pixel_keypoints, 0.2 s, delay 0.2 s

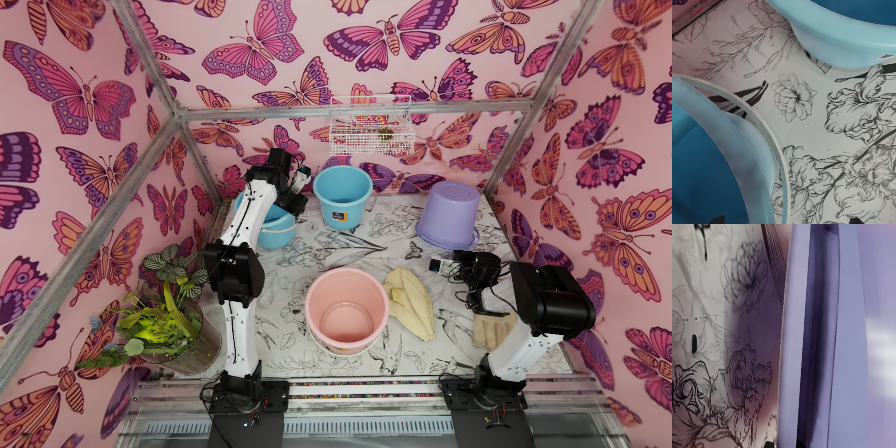R 408 94 943, -1 -49 87, -2 -87 -49, 7. L -134 -58 912, 16 23 96, 84 47 -26, 55. Camera 858, -2 -64 -77

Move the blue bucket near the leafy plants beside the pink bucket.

R637574493621541488622534493 L444452494465476499447460494
